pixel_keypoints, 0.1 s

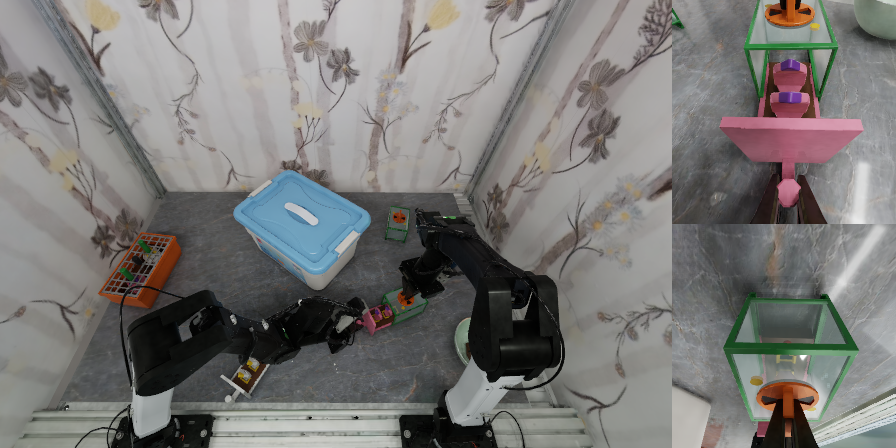R 186 184 771, -25 70 67, 42 70 -58, 6. L 56 265 784, 78 9 62, 38 72 -59, 14. Camera 803, 1 -63 -77

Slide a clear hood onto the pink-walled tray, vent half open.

R585568490562605488566613494 L484658502522656508518645498
